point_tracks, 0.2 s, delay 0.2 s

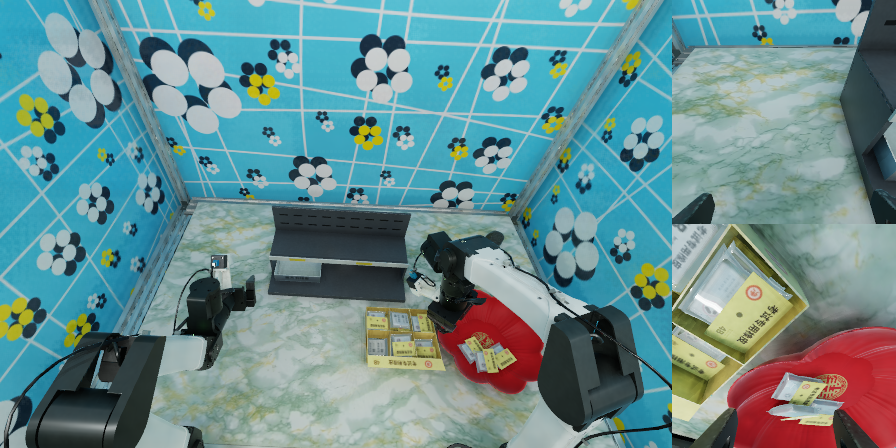R 269 228 755, 16 71 69, 70 -57 42, 57. L -266 142 825, 0 -41 91, 100 2 1, 93. Camera 797, 3 -67 -74
0: (454.4, 292.1, 0.672)
1: (440.3, 332.0, 0.739)
2: (458.3, 309.2, 0.771)
10: (217.9, 309.2, 0.716)
11: (255.3, 279.2, 0.826)
12: (211.6, 278.6, 0.825)

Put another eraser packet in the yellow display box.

0: (487.1, 300.2, 0.655)
1: (457.1, 329.8, 0.740)
2: (493.3, 328.4, 0.735)
10: (218.0, 309.2, 0.716)
11: (255.4, 279.3, 0.826)
12: (211.7, 278.6, 0.825)
